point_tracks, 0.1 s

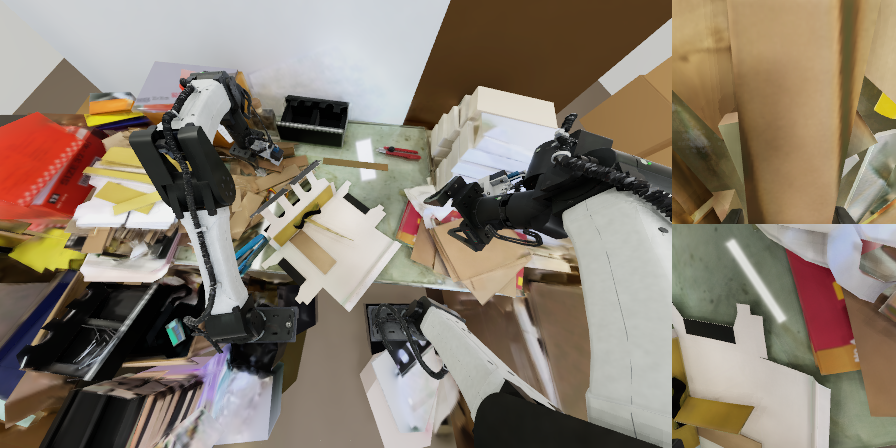R 237 -18 422, -29 2 96, 67 72 19, 93. L -263 -212 638, 2 35 94, -34 88 -32, 39. Camera 547, 1 -38 -92
0: (502.2, 212.0, 0.307)
1: (426.9, 197.3, 0.411)
2: (455.3, 234.2, 0.432)
10: (241.0, 133.2, 0.525)
11: (254.3, 168.4, 0.628)
12: (262.6, 154.8, 0.647)

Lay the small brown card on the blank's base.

0: (502.1, 212.0, 0.307)
1: (426.8, 197.2, 0.411)
2: (455.3, 234.2, 0.432)
10: (241.2, 133.3, 0.525)
11: (255.3, 167.3, 0.630)
12: (262.1, 156.0, 0.645)
